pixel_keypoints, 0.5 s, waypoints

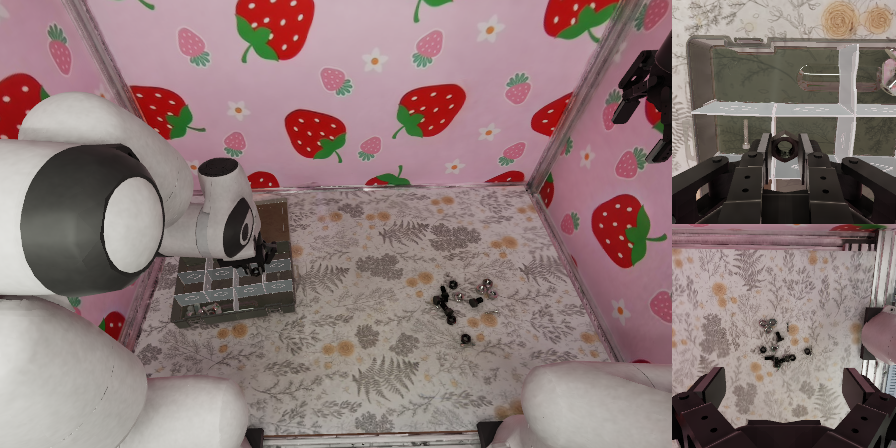R 437 -125 544, 3 64 76, 3 76 -65, 85. L -198 108 912, 3 64 77, -99 13 -8, 19. Camera 866, -2 -64 -77

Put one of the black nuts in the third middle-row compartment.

R854250500780341500820407500 L402525556408569551416567549
